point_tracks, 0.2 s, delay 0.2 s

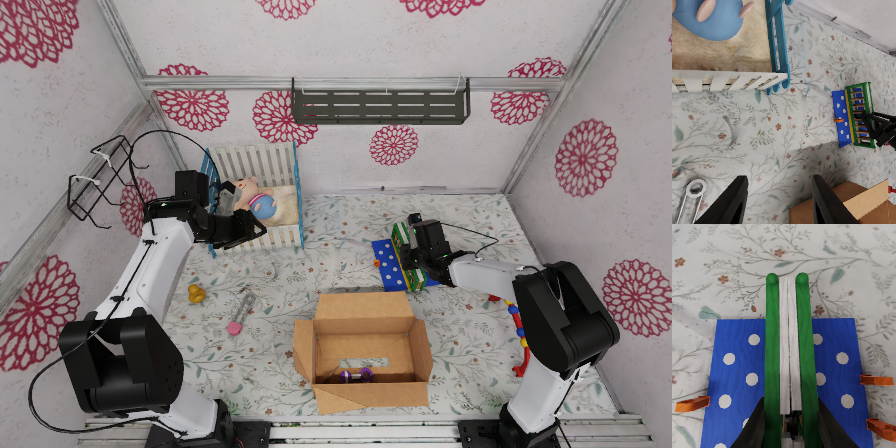R 214 79 893, -11 -7 99, 98 -14 10, 32. L -198 22 745, 47 12 88, 86 -31 -41, 46. Camera 803, -1 -64 -77
0: (425.6, 258.5, 0.774)
1: (400.4, 252.5, 0.891)
2: (417.6, 249.7, 0.896)
10: (215.1, 227.7, 0.640)
11: (265.3, 228.8, 0.732)
12: (245.2, 236.7, 0.759)

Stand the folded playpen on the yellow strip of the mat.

0: (424.9, 259.5, 0.778)
1: (405.9, 252.8, 0.896)
2: (412.5, 251.8, 0.898)
10: (215.1, 227.7, 0.640)
11: (265.3, 228.7, 0.732)
12: (245.2, 236.7, 0.759)
